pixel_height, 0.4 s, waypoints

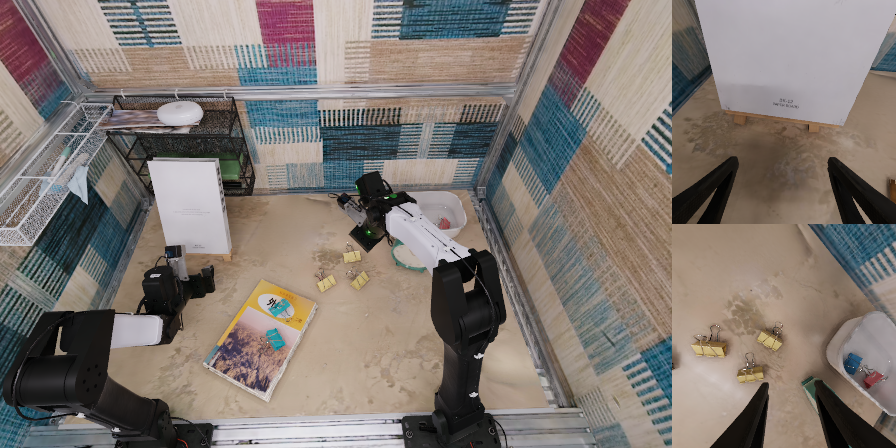R 67 741 565, -13 90 41, 70 -21 68, 46. L -403 803 499, -6 47 88, 99 -4 9, 89. Camera 884, -2 77 63, 100 2 0

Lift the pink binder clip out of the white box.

R422207169496468478499 L193271081
